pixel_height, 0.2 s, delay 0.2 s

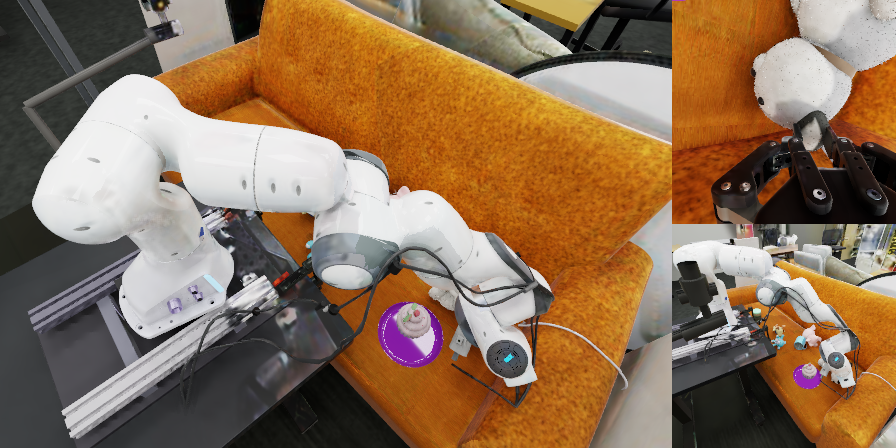R 443 969 315, 39 82 42, 40 -56 73, 28. Camera 1056, 0 83 56, 100 0 0

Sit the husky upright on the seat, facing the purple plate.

R507325121501500500472
